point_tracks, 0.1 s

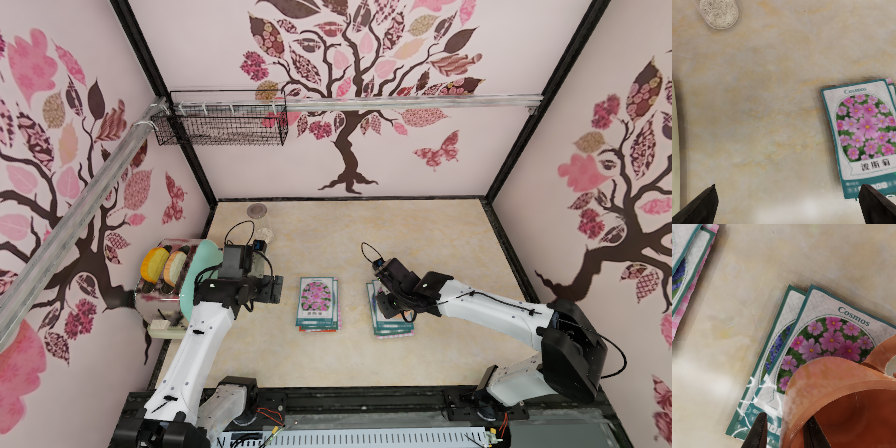R 145 222 844, -19 30 93, 88 -36 30, 24. L -198 164 801, 10 12 99, 99 12 -11, 91. Camera 881, -1 -65 -76
0: (403.4, 298.7, 0.732)
1: (380.0, 304.7, 0.837)
2: (392.8, 297.9, 0.850)
10: (245.7, 288.5, 0.682)
11: (283.1, 286.9, 0.794)
12: (244.2, 281.2, 0.807)

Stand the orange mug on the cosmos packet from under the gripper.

0: (404.4, 297.1, 0.724)
1: (378.0, 305.8, 0.826)
2: (396.5, 295.8, 0.846)
10: (245.7, 288.5, 0.682)
11: (283.3, 286.9, 0.794)
12: (244.0, 281.2, 0.807)
